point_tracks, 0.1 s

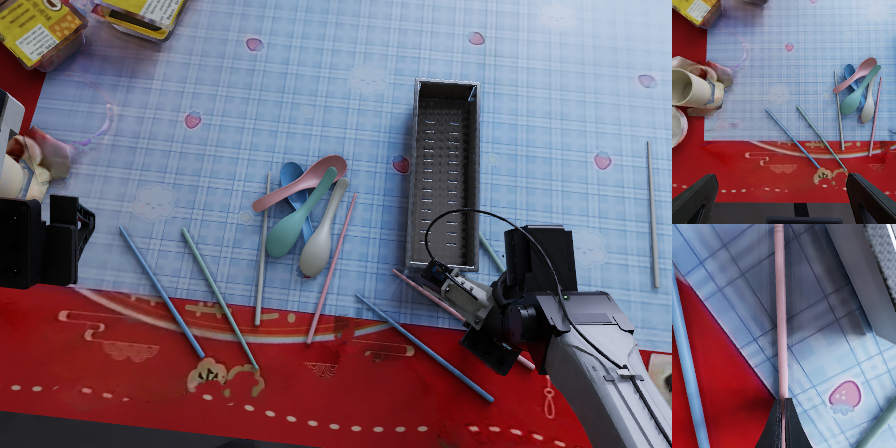R 190 137 728, -12 20 97, 59 -77 23, 4. L -263 -5 473, 5 -19 98, 99 11 -3, 92. Camera 754, -1 -30 -95
0: (518.0, 324.9, 0.612)
1: (472.9, 333.7, 0.726)
2: (482.6, 319.0, 0.731)
10: (-75.1, 249.9, 0.355)
11: (96.9, 224.9, 0.472)
12: (-29.5, 210.9, 0.475)

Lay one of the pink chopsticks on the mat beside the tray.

0: (520.9, 318.9, 0.600)
1: (474.9, 322.5, 0.716)
2: (483.1, 310.2, 0.720)
10: (-75.2, 249.8, 0.355)
11: (96.9, 224.9, 0.472)
12: (-29.5, 210.8, 0.475)
